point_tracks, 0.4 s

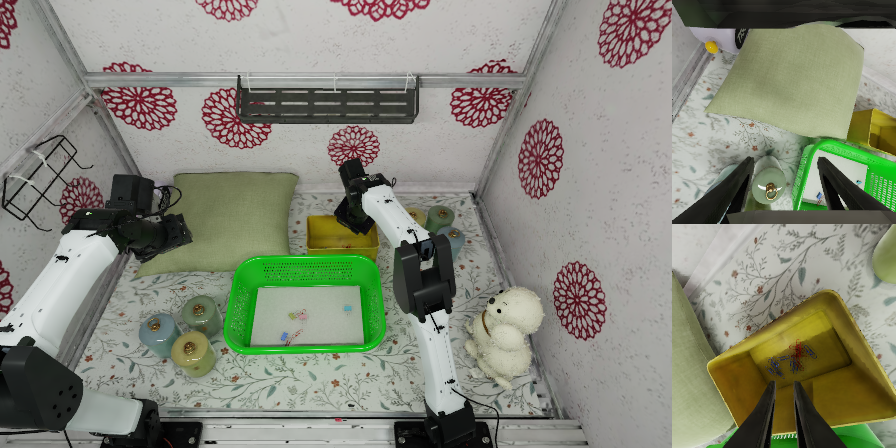R 40 5 984, -13 34 93, 83 55 -8, 19. L -373 40 803, 1 15 99, 91 -40 5, 70. Camera 861, 1 -67 -75
0: (358.4, 210.0, 0.872)
1: (344.5, 222.0, 0.985)
2: (356.1, 229.8, 0.982)
10: (146.1, 234.9, 0.684)
11: (193.0, 233.2, 0.805)
12: (156.6, 249.0, 0.801)

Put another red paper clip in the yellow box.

0: (358.5, 207.5, 0.864)
1: (343.7, 218.9, 0.978)
2: (355.3, 226.8, 0.975)
10: (146.1, 235.0, 0.684)
11: (193.2, 233.3, 0.805)
12: (156.6, 249.2, 0.801)
